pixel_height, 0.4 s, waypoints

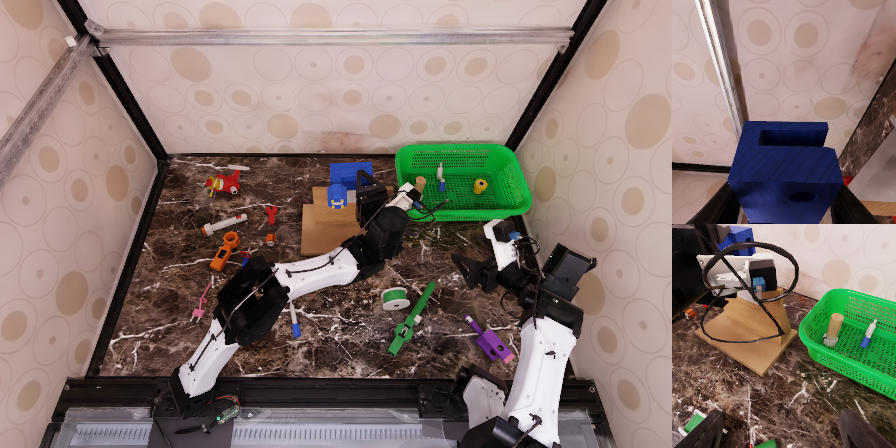R 291 677 360, -52 37 77, 83 2 55, 74. L 63 667 531, -28 0 96, 4 100 2, 56. Camera 912, 0 85 53, 100 0 0

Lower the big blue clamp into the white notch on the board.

R471249236500500500501 L366187227498502505458
